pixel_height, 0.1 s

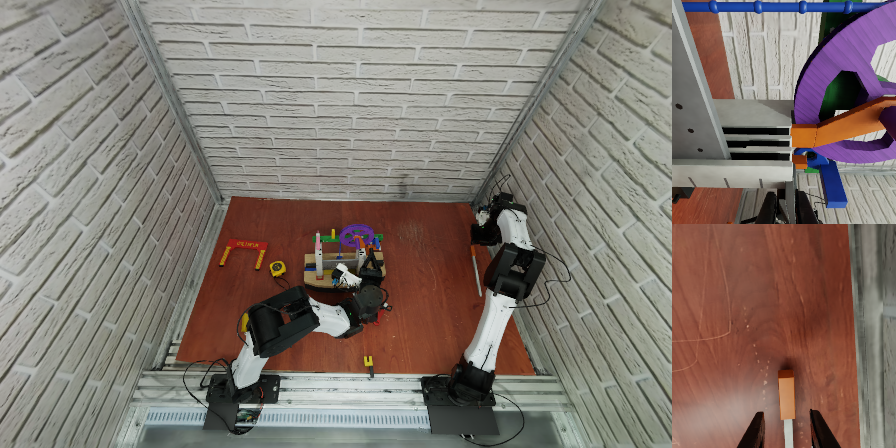R 559 855 589, 7 98 19, 99 -4 -16, 30. L 123 737 443, 14 0 99, -1 -100 1, 13. Camera 915, 1 79 62, 100 -2 0

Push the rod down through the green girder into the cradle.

R477243060500500500501 L371259178500500500487
